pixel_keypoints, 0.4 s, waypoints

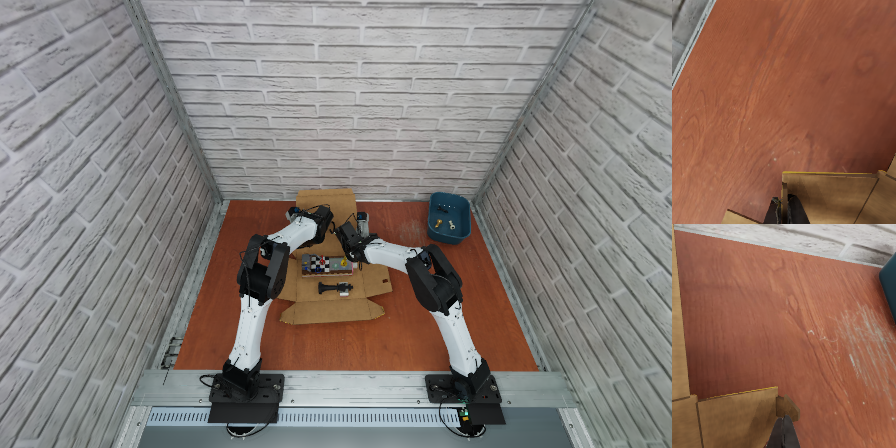R 130 51 1035, 39 -23 89, 91 -3 -41, 0. L -180 65 1006, -65 16 74, 74 -6 67, 3. Camera 901, 1 -63 -78

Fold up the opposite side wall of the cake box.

R524534500528520504538520496 L470520501456525507447527494
